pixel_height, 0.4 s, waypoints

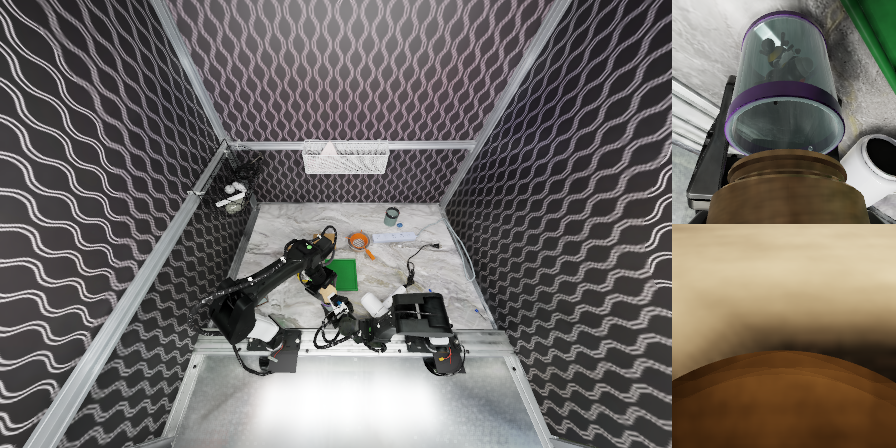R -33 837 263, -62 29 73, 77 0 64, 64. L -39 754 270, 33 91 -26, 63 0 78, 65. Camera 887, -1 78 63, 100 1 0

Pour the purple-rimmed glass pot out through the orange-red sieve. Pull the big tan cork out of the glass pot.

R330301050500500500490 L328292135500500500491
